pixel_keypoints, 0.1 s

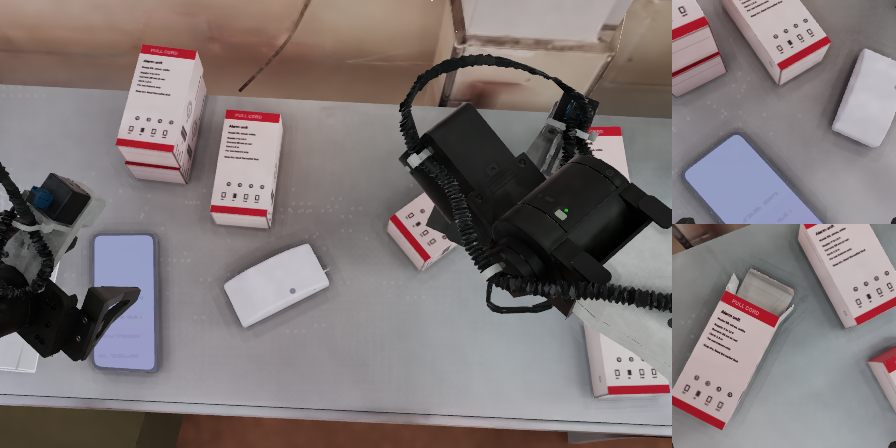R 168 -8 649, 24 -13 96, 89 41 -17, 94. L -228 43 667, 47 -19 86, 77 56 -30, 85. Camera 801, 0 -32 -95

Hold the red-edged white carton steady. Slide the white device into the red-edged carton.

R630513533598436524701531520 L180634535328632516269521513
